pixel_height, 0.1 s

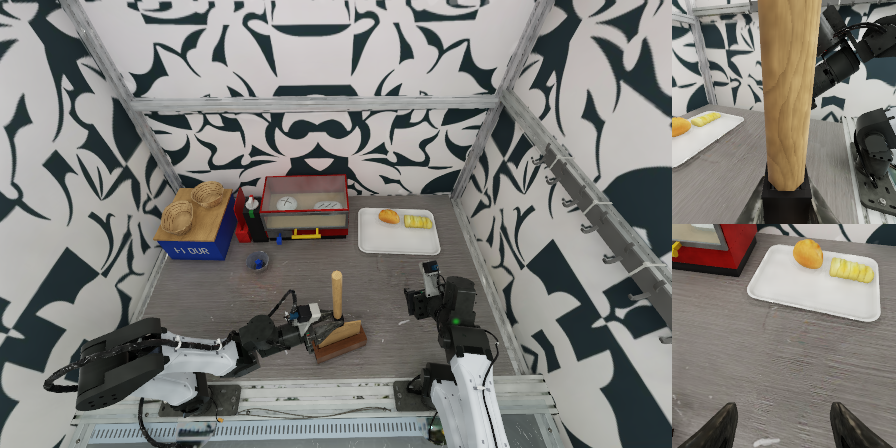R 232 739 362, -20 61 77, 97 2 23, 69. L 3 694 263, 94 -2 33, 33 0 -94, 25. Camera 884, 0 78 63, 100 0 0

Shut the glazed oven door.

R421285158507504498501 L337319187499500501475
